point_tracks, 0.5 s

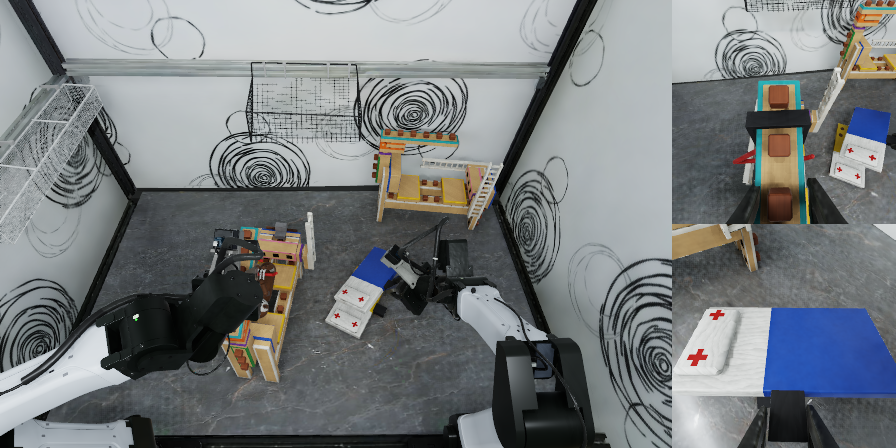R 137 146 906, -56 10 82, 59 -65 48, 24. L -162 84 675, 10 -37 92, 99 10 -6, 32. Camera 897, 1 -64 -77
0: (434.8, 288.9, 0.808)
1: (389.9, 293.8, 0.895)
2: (399.9, 279.9, 0.917)
10: (215.6, 313.2, 0.565)
11: (256.6, 274.2, 0.674)
12: (227.4, 271.1, 0.677)

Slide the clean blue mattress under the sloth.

0: (430.3, 302.9, 0.786)
1: (375.2, 312.9, 0.835)
2: (376.1, 304.5, 0.847)
10: (215.6, 313.2, 0.565)
11: (247.7, 273.2, 0.675)
12: (236.4, 272.0, 0.676)
